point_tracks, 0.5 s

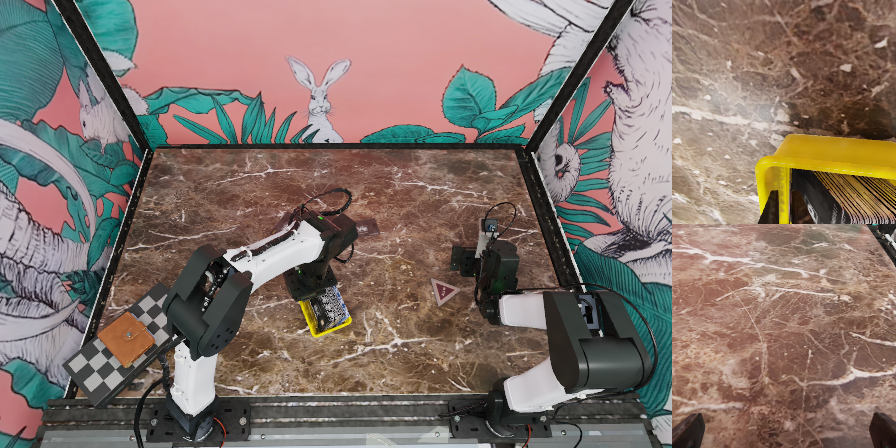R 350 56 971, 12 -45 88, 99 1 -13, 95. L -69 165 895, -18 60 78, 90 -21 37, 8. Camera 893, 1 -54 -84
0: (487.9, 273.8, 0.865)
1: (453.4, 246.0, 0.979)
2: (501.5, 247.0, 0.964)
10: (312.6, 269.2, 0.801)
11: (311.3, 294.5, 0.900)
12: (300.0, 297.9, 0.890)

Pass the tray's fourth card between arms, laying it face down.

0: (487.9, 273.8, 0.865)
1: (453.4, 245.9, 0.978)
2: (501.5, 246.9, 0.964)
10: (313.6, 271.3, 0.790)
11: (313.8, 295.8, 0.890)
12: (302.4, 299.4, 0.881)
